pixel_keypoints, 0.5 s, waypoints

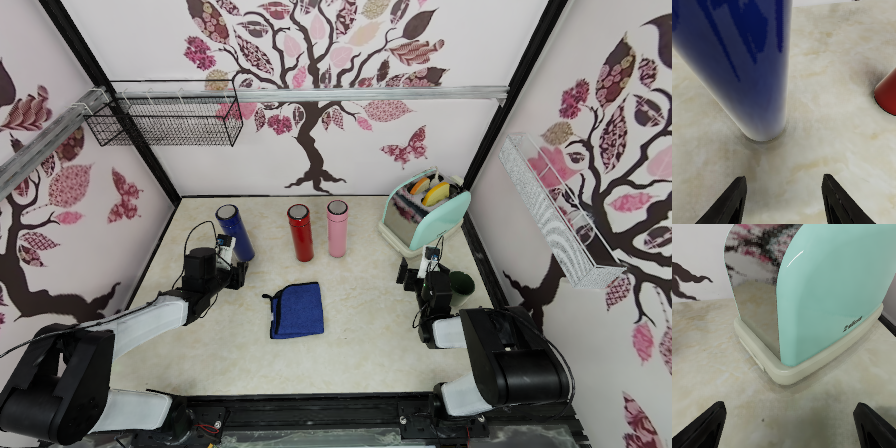R 247 116 821, 7 -55 83, 100 9 -3, 91. L -299 124 829, 13 -21 97, 99 13 -10, 51. Camera 798, 0 -64 -77

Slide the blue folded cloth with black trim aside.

L433585470455613447441593471
